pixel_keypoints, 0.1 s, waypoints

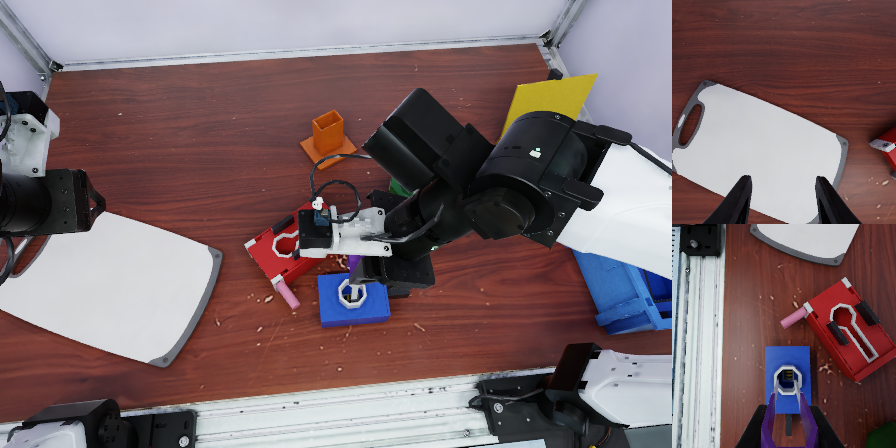R 26 51 468, -50 43 75, -9 -89 45, 27. L -321 -23 479, -4 -3 100, 100 -8 4, 47. Camera 617, 0 -44 -90

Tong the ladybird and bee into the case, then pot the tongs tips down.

R587498502522586503518537498 L164469500274469500215476500
